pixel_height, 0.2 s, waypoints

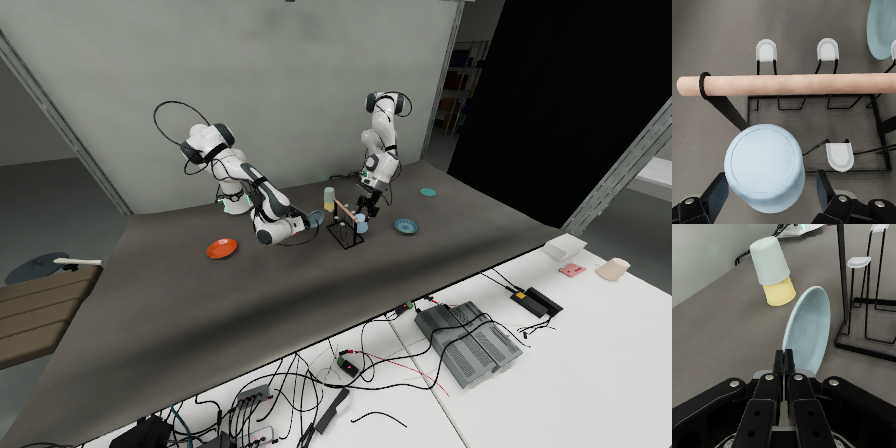R -165 699 933, 34 38 86, 84 28 -46, 4. L 137 694 934, -38 90 -22, -49 1 87, 78. Camera 828, 0 62 78, 100 0 0

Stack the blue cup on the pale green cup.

R306219130500500500496 L361220131499500503501
